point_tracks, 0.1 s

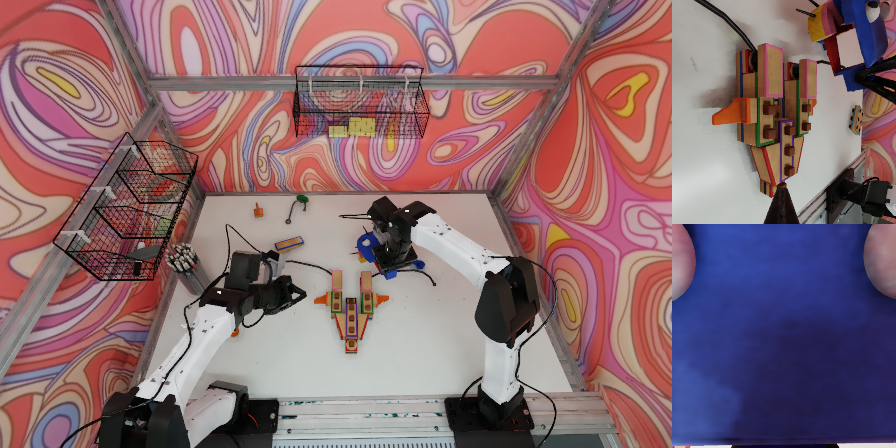R 149 121 881, -3 54 84, 95 -26 20, 31. L -86 180 801, 71 12 70, 66 -47 -58, 0. Camera 891, 0 -63 -78
0: (397.5, 246.8, 0.780)
1: (380.8, 269.9, 0.876)
2: (397.4, 264.7, 0.886)
10: (261.3, 296.2, 0.718)
11: (304.7, 293.1, 0.796)
12: (300.0, 295.8, 0.807)

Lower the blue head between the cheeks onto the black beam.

0: (370.1, 254.0, 0.753)
1: (361.6, 268.6, 0.862)
2: (368.9, 268.2, 0.863)
10: (262.7, 296.2, 0.720)
11: (306.5, 293.4, 0.795)
12: (301.9, 296.1, 0.807)
